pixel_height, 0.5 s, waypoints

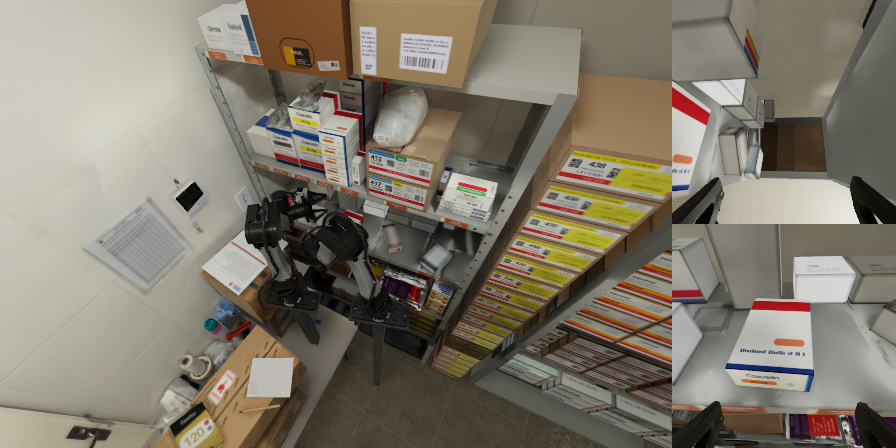R -91 1014 710, 40 38 84, 90 2 -43, 92. L -141 883 801, 93 9 36, 10 -99 -2, 92. Camera 1078, -8 78 61, 99 11 0

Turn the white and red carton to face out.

R371243097461465507501 L342211168480497493501
